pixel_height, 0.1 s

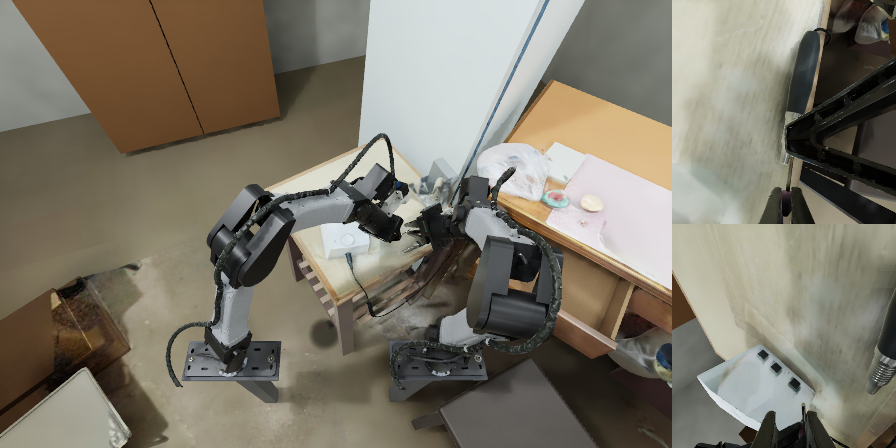R 195 754 472, -56 73 40, 33 64 -69, 19. L 159 762 455, 61 79 6, 64 -44 -63, 8. Camera 835, 1 84 54, 100 -1 0

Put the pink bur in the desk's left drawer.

R409231073498501499499 L396236073500500500492
